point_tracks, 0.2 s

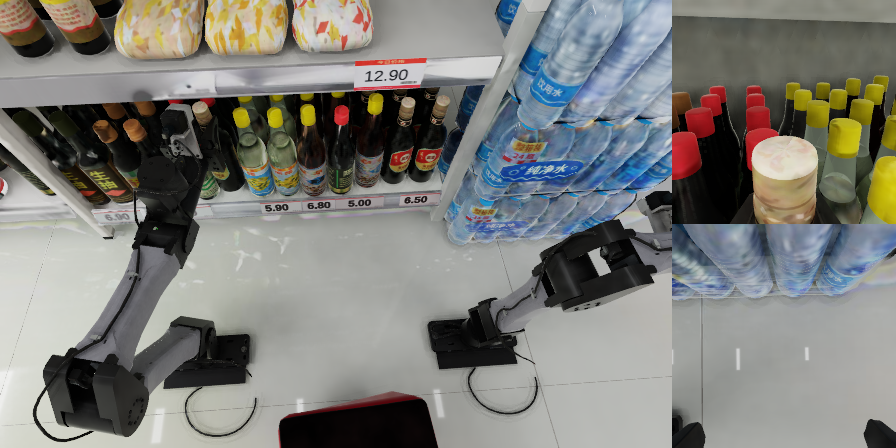R 593 55 763, -4 1 100, 100 -4 4, 92. L -250 -196 724, 13 -91 38, 99 12 -7, 28. Camera 787, 0 -47 -88
0: (685.8, 255.6, 0.644)
1: (601.7, 252.4, 0.761)
2: (655.1, 250.2, 0.766)
10: (188.5, 176.2, 0.678)
11: (218.3, 123.4, 0.722)
12: (194.0, 120.9, 0.725)

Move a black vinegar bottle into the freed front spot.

0: (685.8, 255.6, 0.643)
1: (601.7, 252.4, 0.761)
2: (655.1, 250.1, 0.766)
10: (186.7, 174.9, 0.669)
11: (208.3, 118.0, 0.706)
12: (198.0, 116.9, 0.708)
